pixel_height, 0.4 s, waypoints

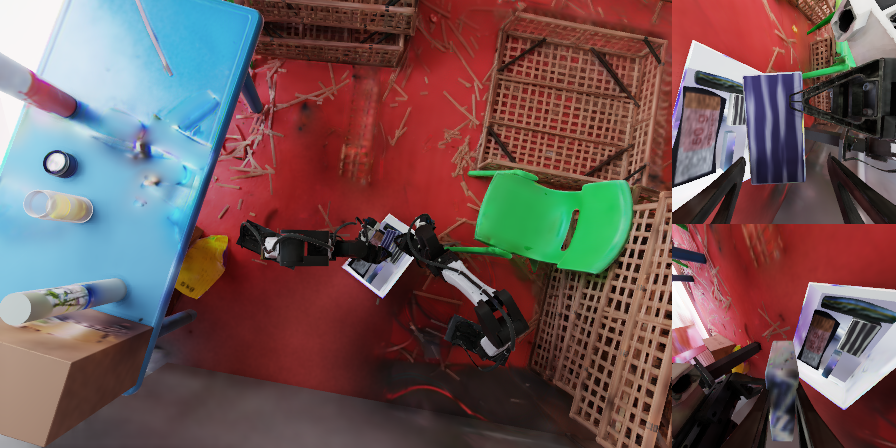R 220 1307 29, -53 80 27, 69 60 -40, 22. L 161 1300 -10, 83 55 -5, 52 -81 -27, 79. Camera 1558, 0 100 7, 100 0 0

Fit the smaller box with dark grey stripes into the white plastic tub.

R398244240496502493478 L367247294499499499499
